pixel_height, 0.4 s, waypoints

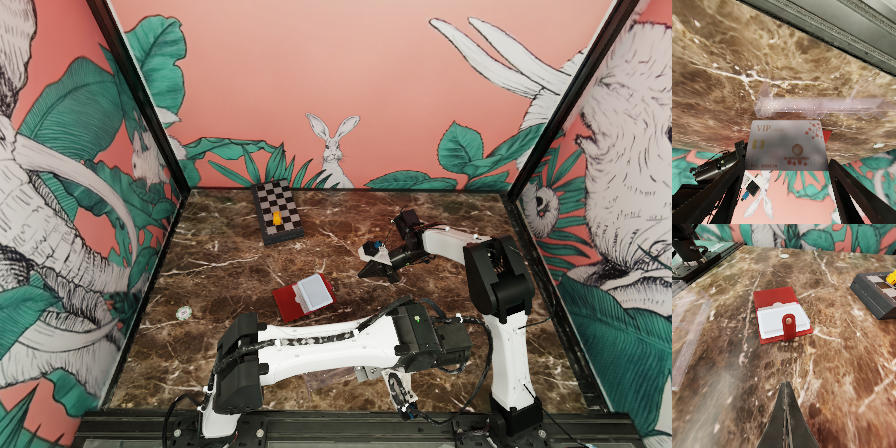R 87 827 498, -83 52 -17, -20 1 98, 0. L 95 703 245, -12 93 35, -93 2 -35, 84. Camera 878, 1 77 64, 100 -2 0

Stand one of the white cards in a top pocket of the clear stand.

R362273058500501503500 L375349175504500506498
